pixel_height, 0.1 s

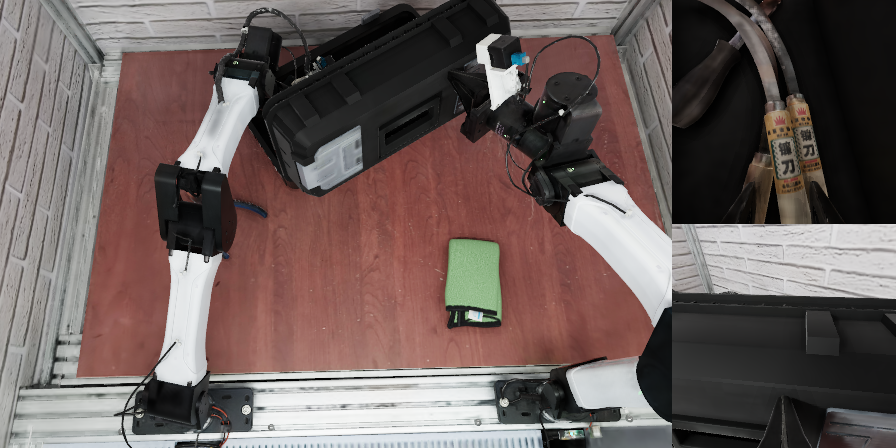R 169 632 455, -63 19 75, 77 2 64, 0. L -44 862 534, 63 76 15, 39 -15 -91, 37. Camera 915, -2 94 33, 100 2 0

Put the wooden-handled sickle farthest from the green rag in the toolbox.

R455079283 L321117052500500500501
